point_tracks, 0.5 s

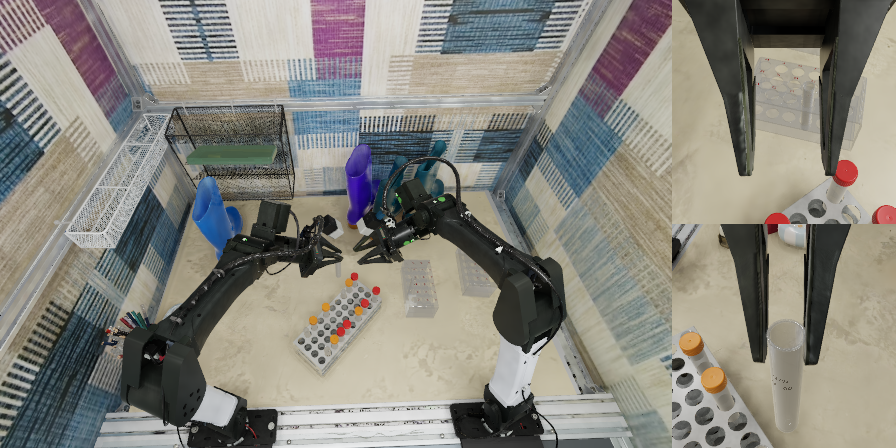R 60 74 781, -86 46 23, -23 -74 63, 35. L 2 74 760, 86 15 48, 22 75 -62, 14. Camera 887, -1 -63 -78
0: (405.2, 232.2, 0.753)
1: (363.8, 263.6, 0.764)
2: (357.7, 245.7, 0.798)
10: (289.9, 249.9, 0.702)
11: (338.5, 261.2, 0.750)
12: (335.3, 249.6, 0.771)

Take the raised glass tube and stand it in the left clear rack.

0: (391.1, 237.5, 0.757)
1: (350.0, 268.5, 0.769)
2: (344.6, 250.0, 0.804)
10: (289.9, 249.9, 0.702)
11: (338.4, 260.6, 0.751)
12: (335.5, 250.1, 0.770)
